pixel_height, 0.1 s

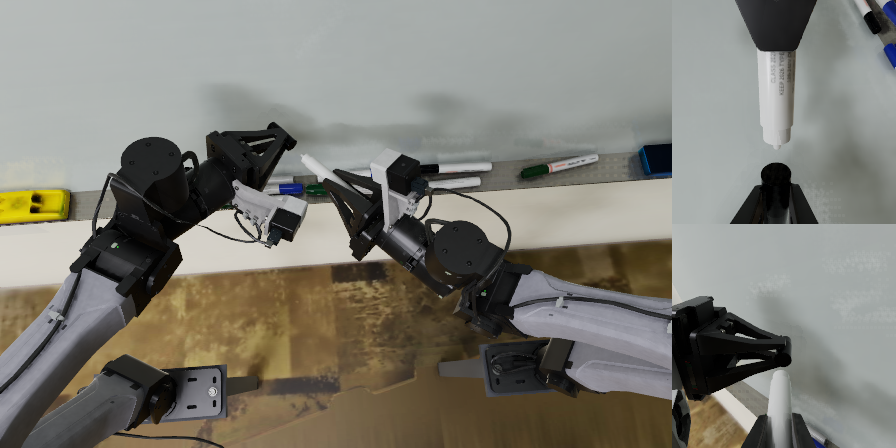R -6 569 230, -75 0 66, 64 26 72, 16. L -83 568 286, 68 29 67, -19 96 -21, 17. Camera 811, -1 96 29, 100 1 0

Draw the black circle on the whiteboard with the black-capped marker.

R335183241500499500484 L287158239499501499483
